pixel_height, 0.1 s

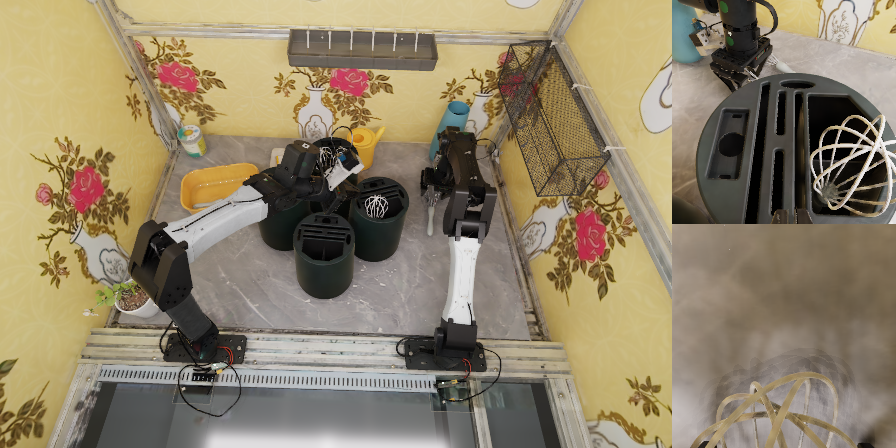R 324 925 698, -8 100 3, 98 9 -15, 61. L 52 688 523, 84 47 27, 31 -1 -95, 1. Camera 941, 1 85 53, 100 -1 0

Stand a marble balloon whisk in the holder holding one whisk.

R432195009499502500501 L355193253500500500501
